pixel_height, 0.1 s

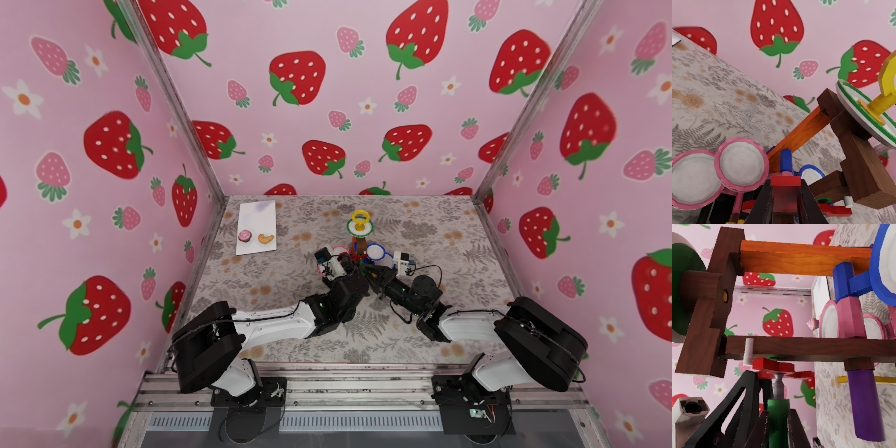R 81 704 404, -76 3 65, 5 100 1, 13. L 19 682 427, 5 21 98, 83 -55 8, 17. Camera 886, -1 78 63, 100 1 0

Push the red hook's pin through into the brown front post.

R365269182500500500487 L344258205500501501483
